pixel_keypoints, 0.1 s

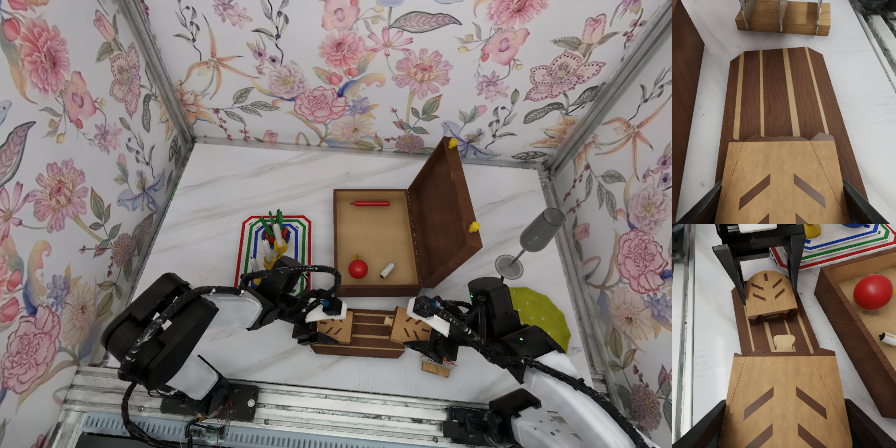R 165 219 797, -74 12 66, 32 -80 51, 72. L -2 234 877, 81 40 42, -14 83 -53, 72. Camera 899, 2 -54 -84

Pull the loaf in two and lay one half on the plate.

R654675456590684476606632472 L456626503496685498503618506
